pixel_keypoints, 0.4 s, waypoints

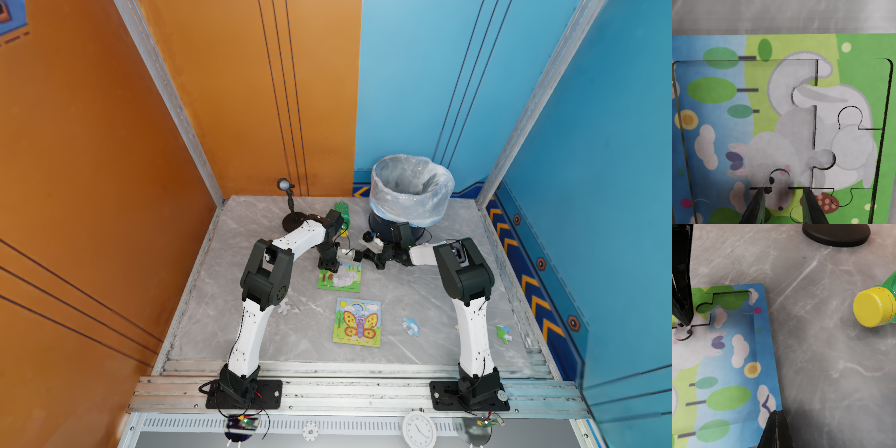R 98 118 1043, -82 14 55, 28 -75 60, 0. L -3 159 997, 23 64 73, -13 76 -63, 22. Camera 897, -1 -64 -77

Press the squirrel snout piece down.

R555547505526554507527547507 L490539511496573514498562507
